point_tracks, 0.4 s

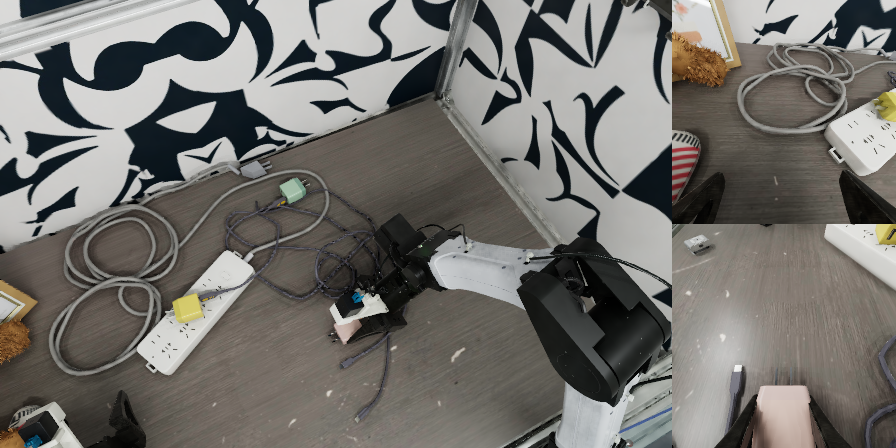R 20 184 754, -69 64 33, -48 -75 45, 37. L -373 290 658, -32 -55 77, 91 -40 9, 95. Camera 776, -1 -47 -88
0: (398.1, 288.3, 0.714)
1: (355.7, 343.2, 0.741)
2: (339.6, 315.2, 0.767)
10: (81.3, 494.5, 0.565)
11: (128.3, 396.9, 0.663)
12: (55.7, 430.0, 0.653)

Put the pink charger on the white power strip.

0: (380.3, 292.2, 0.644)
1: (319.2, 326.6, 0.688)
2: (316.4, 314.7, 0.698)
10: (81.2, 494.5, 0.565)
11: (128.3, 396.9, 0.663)
12: (55.6, 430.0, 0.653)
